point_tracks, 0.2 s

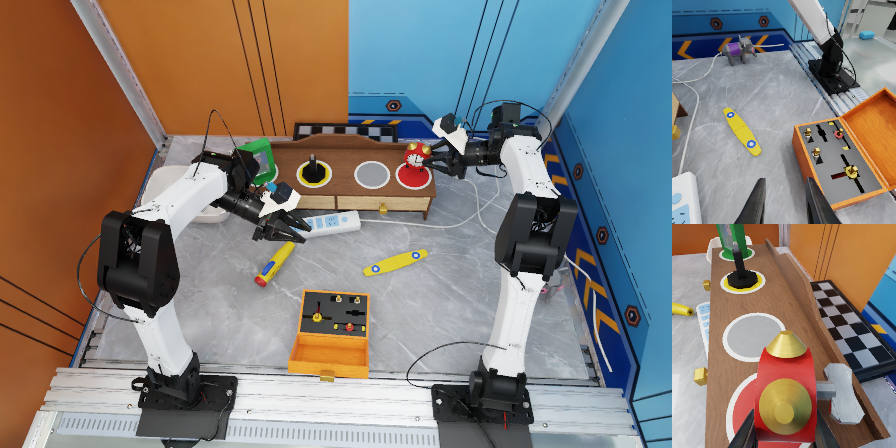R 225 -163 959, -84 -2 55, 33 -82 47, 34. L -69 19 818, 88 45 13, -32 79 -53, 28. Camera 905, -2 -54 -84
0: (479.5, 153.5, 0.893)
1: (426.0, 165.6, 0.946)
2: (430.8, 149.2, 0.971)
10: (250.3, 207.1, 0.802)
11: (298.7, 242.7, 0.805)
12: (307.1, 224.3, 0.831)

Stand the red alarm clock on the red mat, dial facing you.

0: (478.5, 157.1, 0.896)
1: (426.6, 165.1, 0.955)
2: (428.3, 159.4, 0.966)
10: (250.3, 207.1, 0.802)
11: (298.7, 242.7, 0.805)
12: (307.1, 224.2, 0.830)
